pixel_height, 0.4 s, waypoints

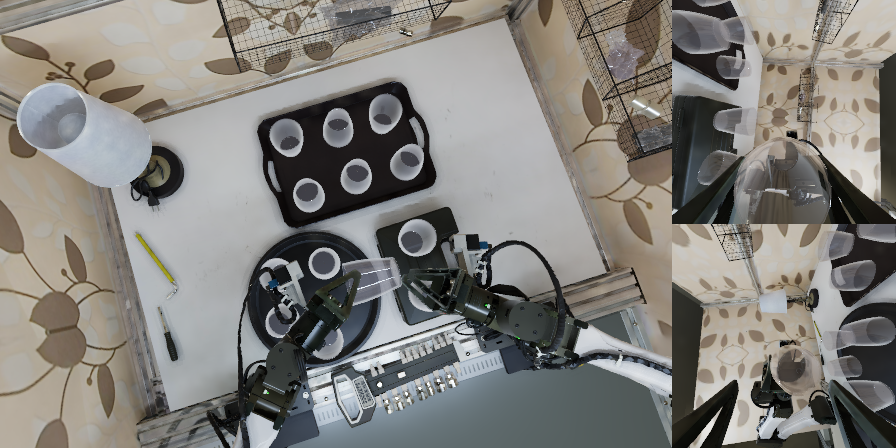R 133 702 -16, -92 8 38, 4 99 -12, 94. L 27 716 -20, 65 10 76, 4 -99 10, 75. Camera 974, 0 99 11, 100 0 0

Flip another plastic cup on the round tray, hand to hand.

R412281274501498504501 L350281266504498496459
